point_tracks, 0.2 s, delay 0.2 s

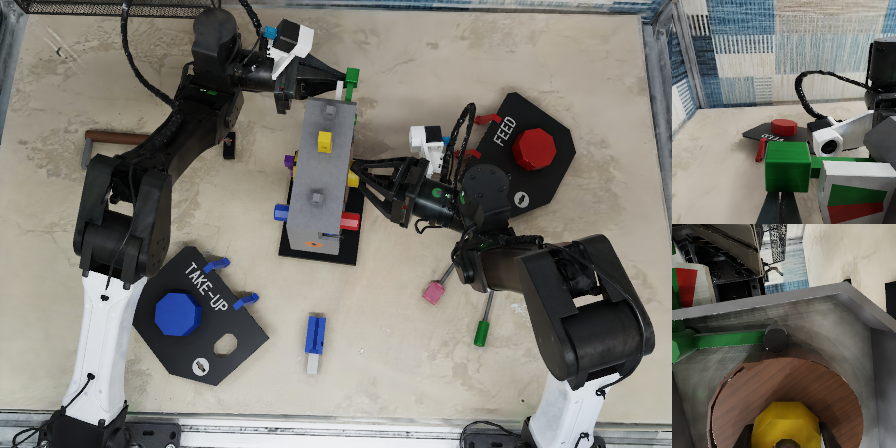R 37 -70 936, -92 -35 19, 1 44 90, 36. L 6 -207 939, 99 13 -4, -13 95 -30, 0. Camera 1002, 1 -30 -95
0: (440.5, 204.1, 0.913)
1: (362.1, 165.2, 0.910)
2: (361.2, 184.8, 0.961)
10: (258.6, 70.7, 0.943)
11: (339.5, 86.8, 0.936)
12: (341.3, 74.6, 0.942)

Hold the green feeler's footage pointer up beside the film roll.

0: (437.6, 204.4, 0.915)
1: (359.0, 172.3, 0.927)
2: (358.8, 178.9, 0.946)
